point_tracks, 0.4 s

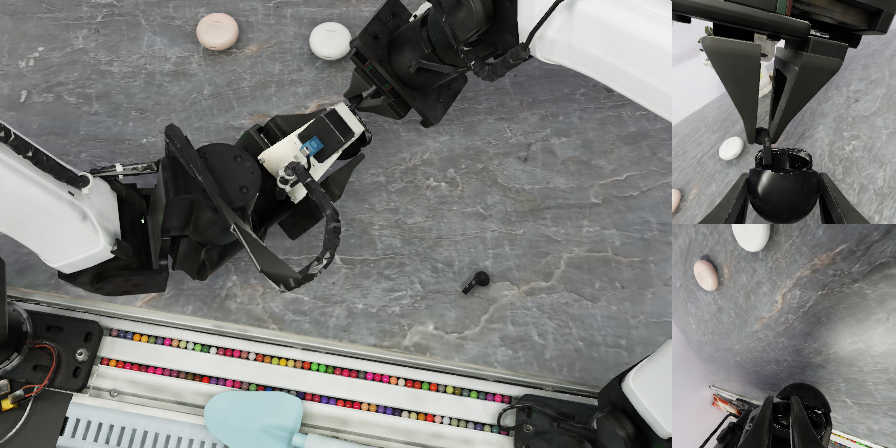R 24 -125 696, -50 18 85, 69 67 27, 15. L -3 -81 703, 64 -55 54, 62 78 4, 49. Camera 695, 0 -44 -90
0: (438.0, 45.4, 0.594)
1: (348.2, 80.3, 0.691)
2: (373.4, 106.7, 0.701)
10: (245.2, 206.8, 0.638)
11: (355.6, 168.7, 0.704)
12: (311.1, 112.8, 0.701)

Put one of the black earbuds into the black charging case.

0: (436.9, 49.6, 0.597)
1: (348.9, 85.9, 0.694)
2: (371.5, 109.7, 0.703)
10: (245.2, 206.8, 0.638)
11: (341.9, 151.4, 0.703)
12: (324.9, 130.1, 0.702)
